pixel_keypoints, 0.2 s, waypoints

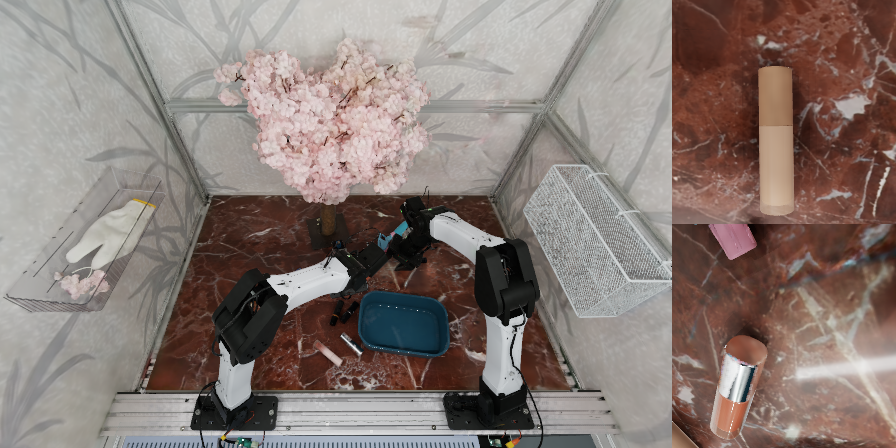R 172 123 953, -39 57 72, 84 55 2, 40. L 21 175 899, -9 24 97, 97 -20 14, 37. Camera 889, 0 -63 -77

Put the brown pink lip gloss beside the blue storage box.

R575527485544544490561566486 L513585502517583504496591500
